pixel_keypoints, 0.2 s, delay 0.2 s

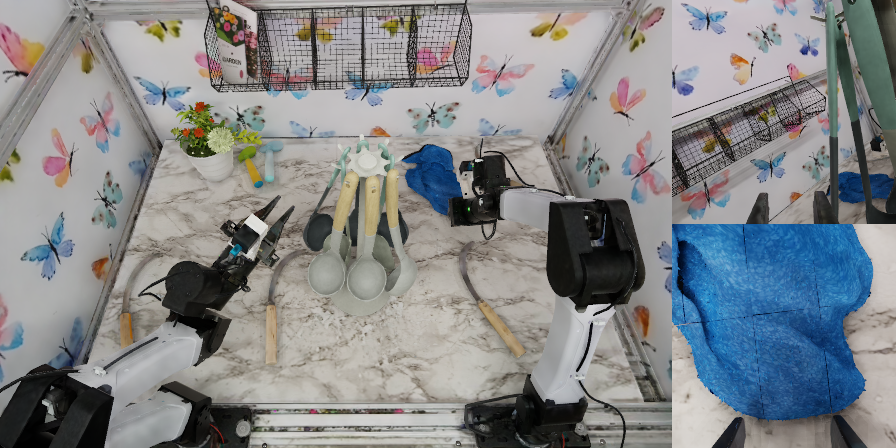R 310 -26 997, -7 7 100, 99 -8 7, 49. L -91 -30 665, 60 -79 12, 79 61 2, 22. Camera 835, -2 -56 -83

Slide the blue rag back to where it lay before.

R647469521615484517638478519 L400559500456486500434461500
